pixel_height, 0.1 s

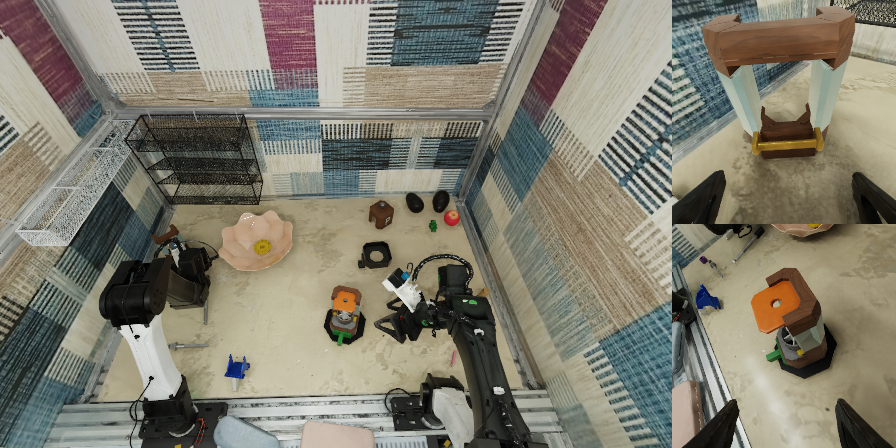R 113 726 316, -75 61 26, 54 33 77, 70. L -519 861 574, -63 34 70, 76 7 65, 90. Camera 893, -1 77 64, 100 1 0

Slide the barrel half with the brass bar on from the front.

R386315167 L180254035511497500500
